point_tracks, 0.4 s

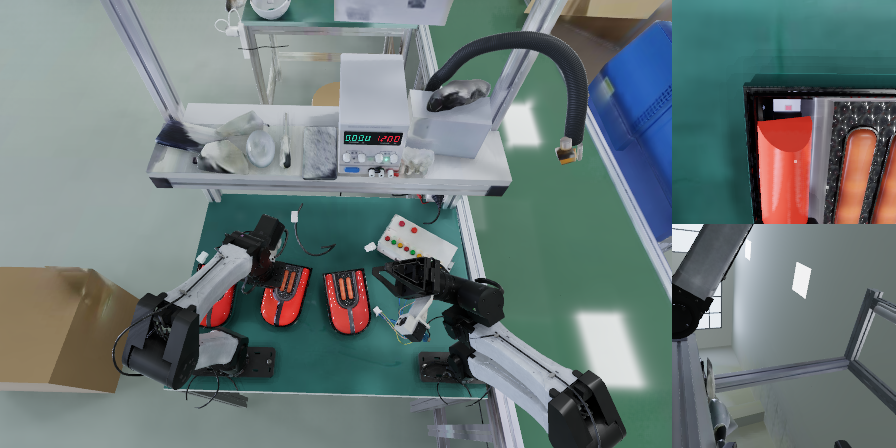R 91 87 674, -90 -28 -33, 41 -30 -86, 44. L -176 152 955, 3 42 91, 98 15 -10, 19. Camera 971, 1 -50 -86
0: (436.2, 284.9, 0.713)
1: (375.8, 273.4, 0.701)
2: (393.7, 266.8, 0.646)
10: (260.1, 267.3, 0.846)
11: (277.1, 282.4, 0.953)
12: (262.9, 280.0, 0.957)

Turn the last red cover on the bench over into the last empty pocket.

0: (436.2, 284.9, 0.713)
1: (375.6, 273.5, 0.702)
2: (393.7, 266.9, 0.646)
10: (260.3, 266.1, 0.846)
11: (276.8, 280.6, 0.954)
12: (264.7, 278.5, 0.957)
